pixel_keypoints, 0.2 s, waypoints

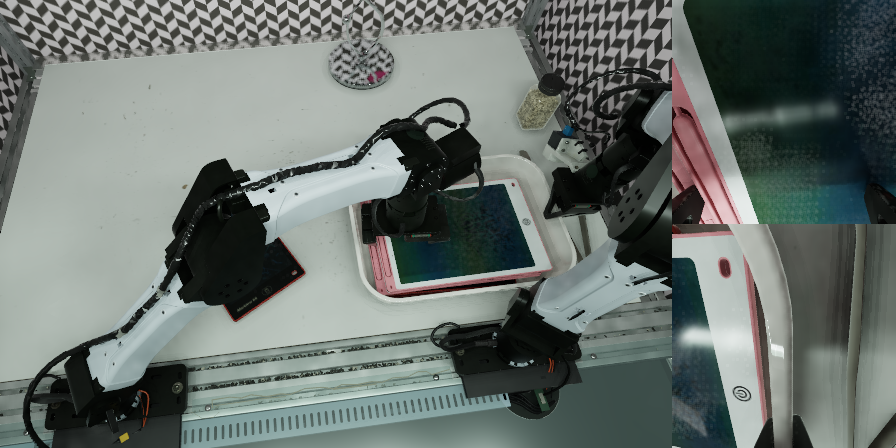R 370 -19 736, -22 46 86, 97 0 25, 7. L 112 26 729, 8 46 88, 100 -5 -6, 88. Camera 704, 0 -46 -89

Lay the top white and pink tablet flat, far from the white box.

R764437508707499502717500499 L581461463613509465546514477
